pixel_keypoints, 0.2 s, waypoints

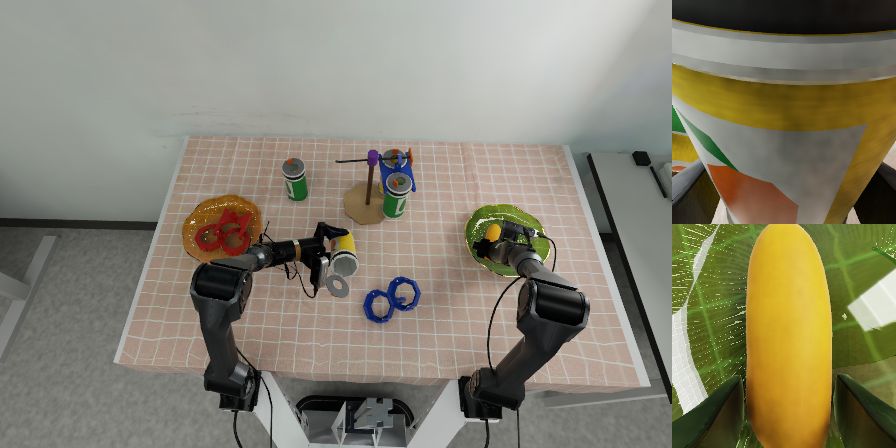R 463 83 1103, 14 7 99, 94 30 -15, 49. L 16 56 1038, 87 -10 48, -15 88 45, 67. Camera 1034, -1 -49 -87

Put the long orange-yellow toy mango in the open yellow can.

R666542500643537500664546501 L467538500504540491507520509
